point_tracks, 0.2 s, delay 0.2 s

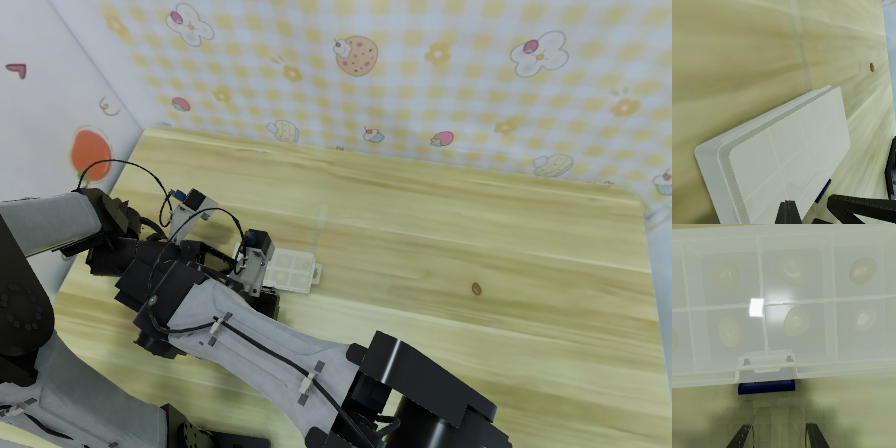R -118 131 595, 18 13 98, 97 16 -20, 29. L -169 69 614, 87 13 47, 48 -5 -88, 0. Camera 615, -6 -42 -91
0: (227.0, 314.2, 0.478)
1: (247.9, 303.0, 0.600)
2: (276.3, 309.1, 0.591)
10: (152.4, 259.8, 0.558)
11: (234.5, 266.5, 0.605)
12: (231.6, 265.9, 0.623)

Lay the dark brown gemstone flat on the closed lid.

0: (267.3, 301.8, 0.437)
1: (276.0, 297.5, 0.558)
2: (307.8, 303.0, 0.551)
10: (147.1, 253.4, 0.547)
11: (229.7, 265.8, 0.599)
12: (226.3, 265.2, 0.616)
